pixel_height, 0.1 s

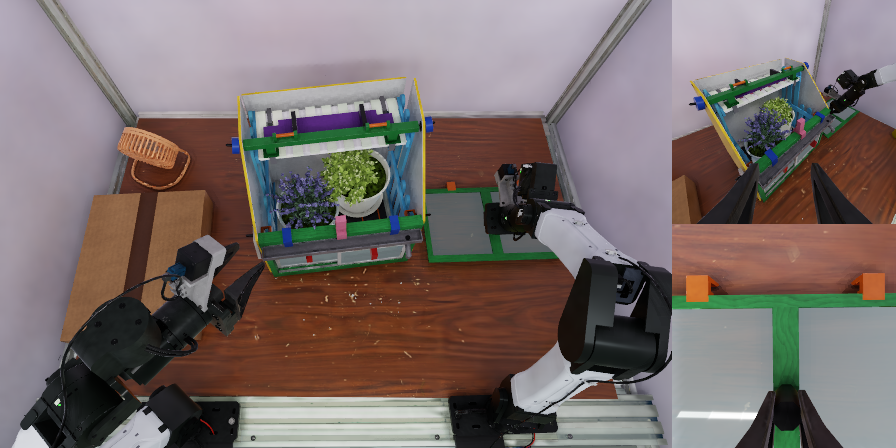R 359 835 405, -2 90 43, 100 1 3, 20. L -133 533 194, 59 22 78, 80 0 -61, 45. Camera 875, -1 91 42, 100 1 0

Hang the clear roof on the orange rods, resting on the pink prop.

R501208074506498500480 L245260341500500500501
